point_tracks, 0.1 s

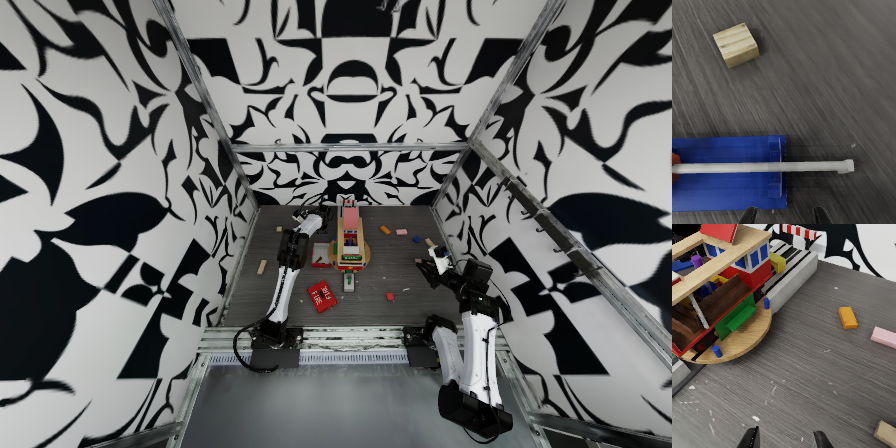R 330 152 729, -49 -31 82, 84 -42 34, 25. L -191 30 1071, -65 16 74, 47 -68 56, 25. Camera 904, 1 -62 -78
0: (452.6, 280.7, 0.631)
1: (417.7, 266.4, 0.721)
2: (425.7, 260.6, 0.737)
10: (314.2, 226.1, 0.982)
11: (304.4, 226.6, 1.084)
12: (299.8, 232.1, 1.058)

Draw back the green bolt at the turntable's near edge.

10: (312.0, 220.7, 0.929)
11: (307.0, 218.6, 1.044)
12: (299.9, 225.6, 1.021)
